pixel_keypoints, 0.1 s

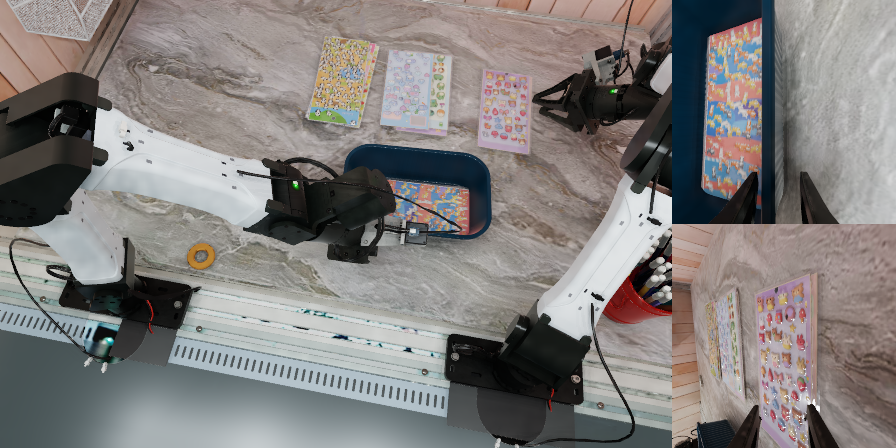R 383 -221 855, -64 -17 75, 62 46 63, 33. L 65 12 737, 52 10 85, -12 99 -5, 31. Camera 725, 0 -42 -91

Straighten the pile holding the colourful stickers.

R790290449709286458724313462 L500448442549503430553447436
